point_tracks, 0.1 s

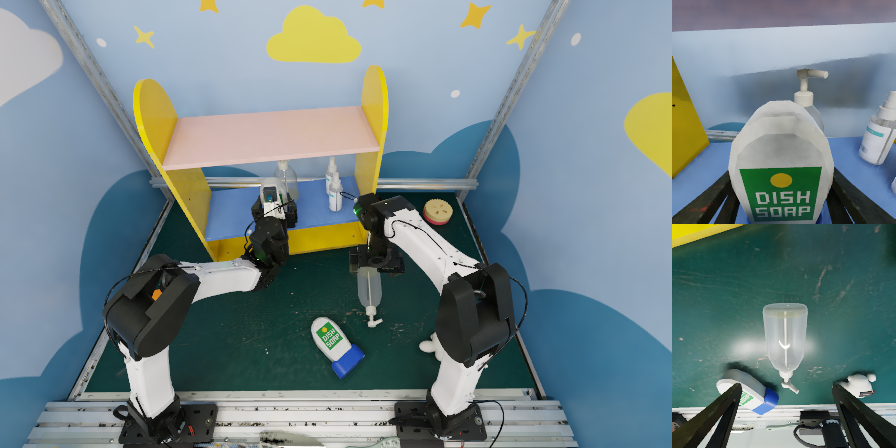R 103 132 753, -2 63 77, 100 3 0, 92. L -173 -74 781, -17 -80 57, 98 -11 14, 71. Camera 800, 2 -63 -78
0: (380.4, 247.7, 0.660)
1: (353.5, 272.5, 0.753)
2: (394.9, 273.5, 0.753)
10: (276.2, 232.9, 0.713)
11: (290.6, 196.2, 0.788)
12: (257.6, 199.2, 0.775)

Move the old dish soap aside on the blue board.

0: (380.4, 247.7, 0.660)
1: (353.5, 272.5, 0.753)
2: (395.0, 273.5, 0.753)
10: (277.3, 231.8, 0.720)
11: (283.6, 195.6, 0.790)
12: (265.8, 197.6, 0.783)
